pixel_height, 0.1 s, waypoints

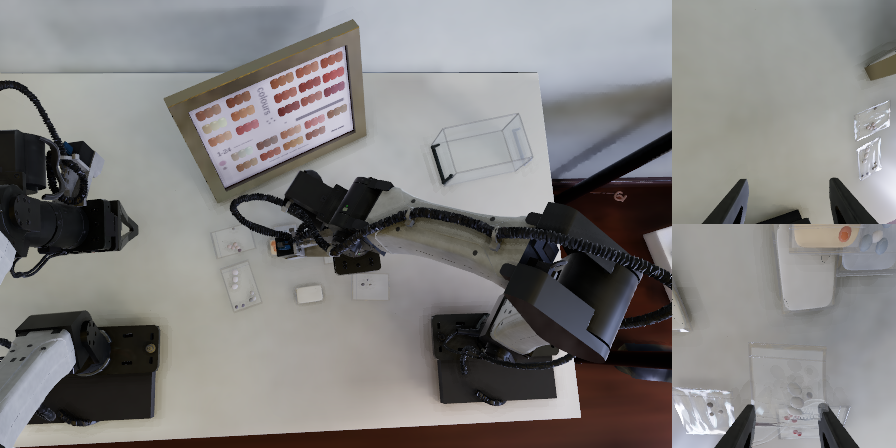R 84 840 149, 5 100 3, -13 -3 99, 43. L -270 783 157, 31 94 14, 95 -31 3, 57. Camera 867, 7 97 21, 100 -7 0

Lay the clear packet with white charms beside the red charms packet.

R349247029496501505495 L114231084500499500501
